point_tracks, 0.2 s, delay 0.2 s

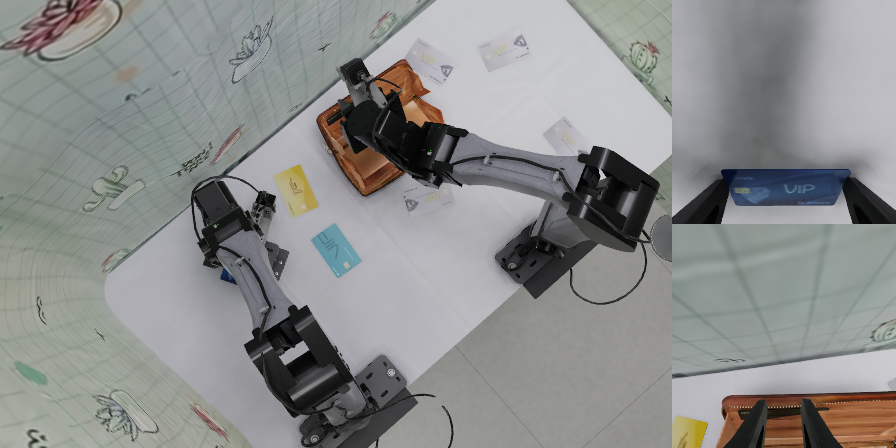R 24 -206 1179, -45 -54 70, 83 -54 12, 27. L -155 72 1265, -4 25 97, 95 30 -4, 85. Camera 1280, 0 -9 -100
0: (386.6, 132.9, 1.095)
1: (338.4, 107.5, 1.177)
2: (361.9, 92.9, 1.182)
10: (243.1, 250.1, 1.149)
11: (277.0, 273.5, 1.263)
12: (221.1, 255.4, 1.267)

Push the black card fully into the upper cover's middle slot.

0: (378.5, 125.6, 1.101)
1: (330.5, 102.9, 1.184)
2: (352.9, 87.8, 1.189)
10: (243.2, 250.1, 1.149)
11: (275.5, 273.0, 1.263)
12: (222.8, 256.0, 1.267)
